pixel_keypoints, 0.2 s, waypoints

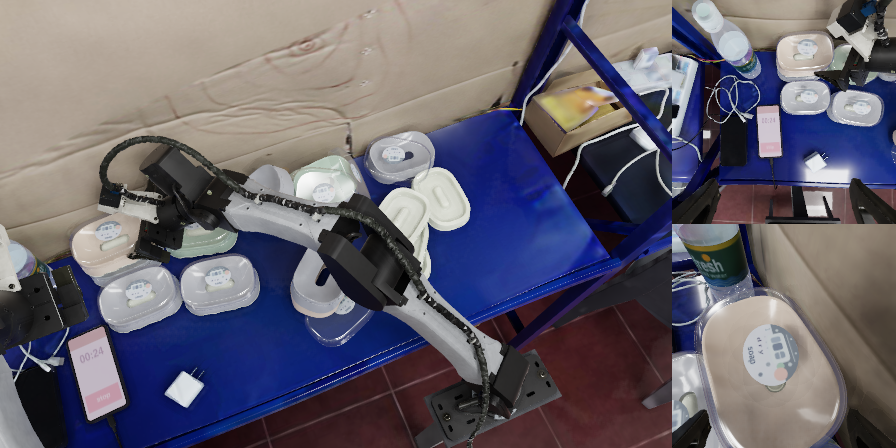R -342 11 926, -78 29 55, 0 -89 46, 93. L -358 99 635, -19 3 98, 92 -34 19, 93. Camera 922, 0 -46 -89

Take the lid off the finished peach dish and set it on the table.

R347479500300548504310474496
